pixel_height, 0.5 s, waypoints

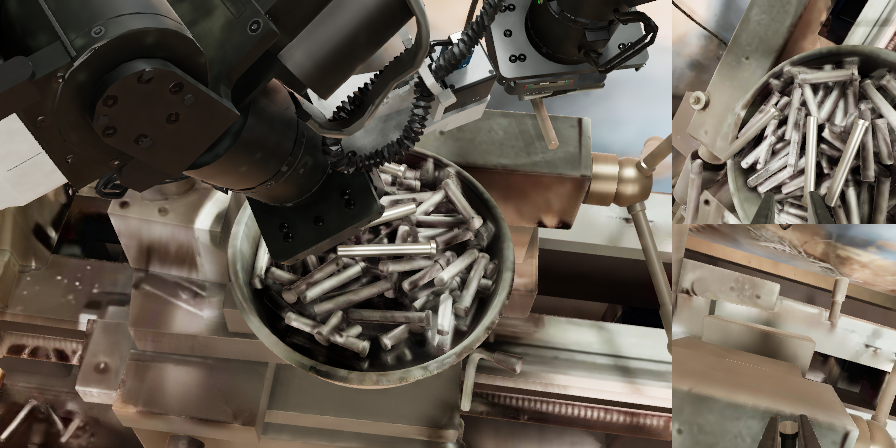R 146 463 445, -4 95 31, 99 0 13, 10. L -1 410 311, 33 84 42, 39 28 -88, 19. Camera 683, -1 83 56, 100 2 0

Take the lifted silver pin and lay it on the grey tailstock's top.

R533085220502500501490 L340188268499499503501
